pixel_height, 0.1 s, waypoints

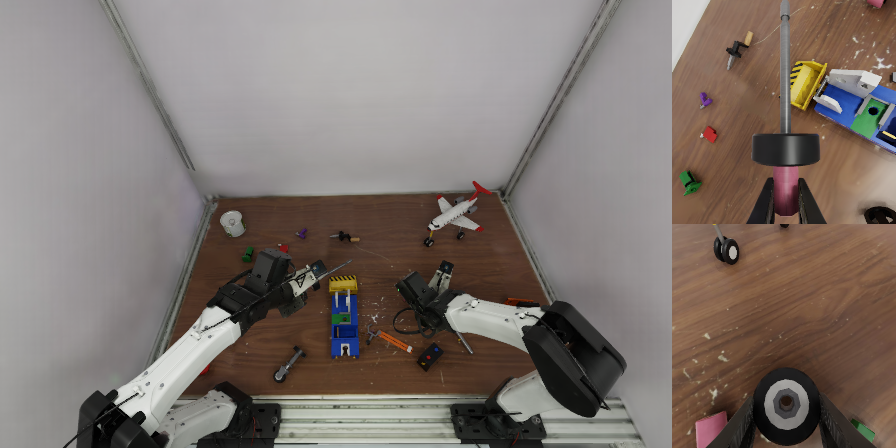R 250 827 409, 35 71 61, 86 1 -50, 48. L -115 711 379, 34 77 54, 50 34 -80, 17. Camera 879, -3 77 64, 100 4 0

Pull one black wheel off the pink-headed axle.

R433298033499501500493 L302287168500500500483
